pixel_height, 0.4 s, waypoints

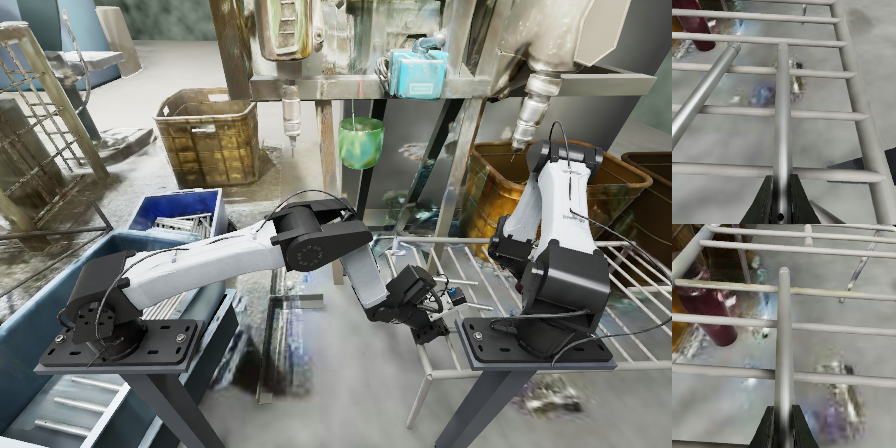R 592 645 587, 81 58 6, 11 -5 -99, 14. L 270 644 407, 79 61 4, 9 -4 -100, 14. Camera 1000, 1 62 79, 100 -1 0

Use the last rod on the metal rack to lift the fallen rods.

R536276347504505495486 L449331351504501495486
